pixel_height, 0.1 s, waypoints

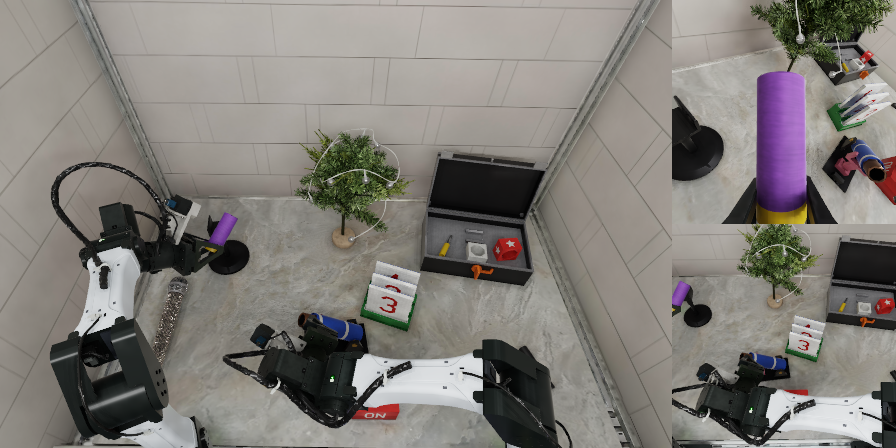R -53 764 355, -18 53 83, -48 69 -54, 59. L -254 683 508, 68 48 55, 72 -32 -62, 32. Camera 922, 1 76 65, 100 -1 0

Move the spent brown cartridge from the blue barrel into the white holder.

R303323138499500500501 L214248238501500500484
